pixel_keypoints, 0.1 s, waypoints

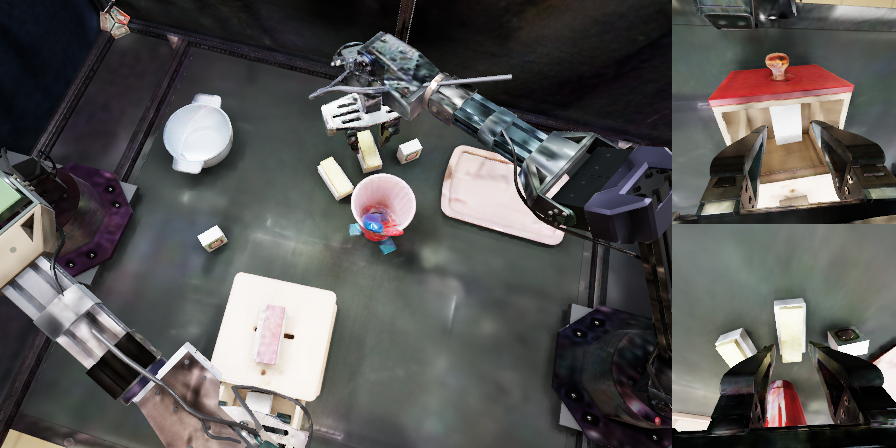R 57 -139 761, 3 37 93, 97 -24 6, 36. L -114 268 587, -9 31 95, -97 -22 -2, 48. Camera 723, 0 -33 -94

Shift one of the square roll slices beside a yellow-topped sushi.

R562285423533366433573347439 L406809503391784502442801501
